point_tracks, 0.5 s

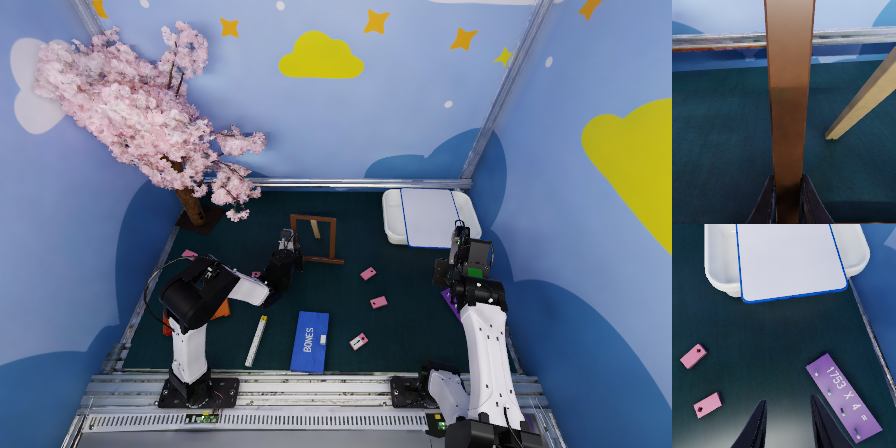R 303 123 783, 13 -2 99, 98 17 -12, 30. L -147 77 994, 10 -54 84, 99 9 -6, 18. Camera 894, 1 -63 -78
0: (460.4, 278.4, 0.664)
1: (437.7, 267.4, 0.786)
2: (456.4, 270.8, 0.780)
10: (285.0, 269.2, 0.894)
11: (299.1, 246.6, 0.993)
12: (288.2, 245.6, 0.996)

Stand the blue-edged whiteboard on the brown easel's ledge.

0: (460.4, 278.3, 0.664)
1: (437.6, 267.4, 0.786)
2: (456.5, 270.8, 0.780)
10: (285.0, 269.1, 0.894)
11: (302.4, 247.1, 0.993)
12: (285.1, 245.3, 0.996)
